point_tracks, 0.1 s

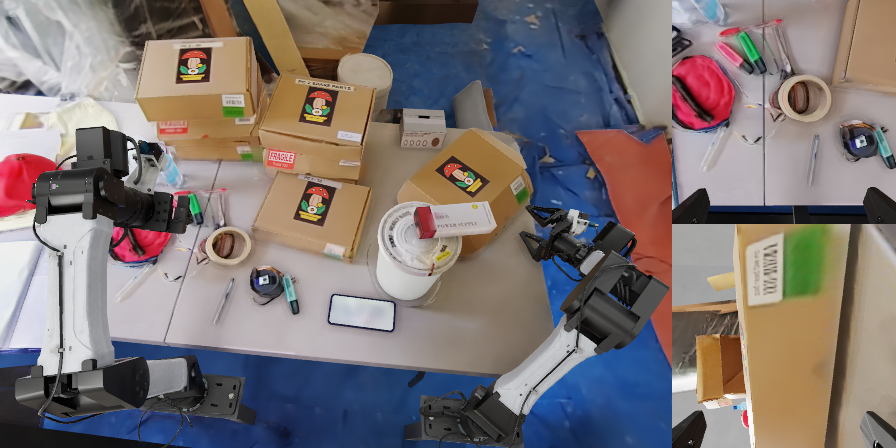R 492 -4 992, -51 -55 66, 16 69 70, 95. L -327 -16 730, 1 10 100, 99 10 -2, 95. Camera 916, 2 -51 -86
0: (570.9, 250.3, 0.913)
1: (532.4, 206.4, 0.951)
2: (524.1, 237.5, 1.032)
10: (127.8, 206.1, 0.610)
11: (192.7, 218.4, 0.728)
12: (132.9, 212.2, 0.731)

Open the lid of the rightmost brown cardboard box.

0: (568.9, 250.9, 0.916)
1: (530.2, 207.4, 0.953)
2: (521.5, 238.3, 1.034)
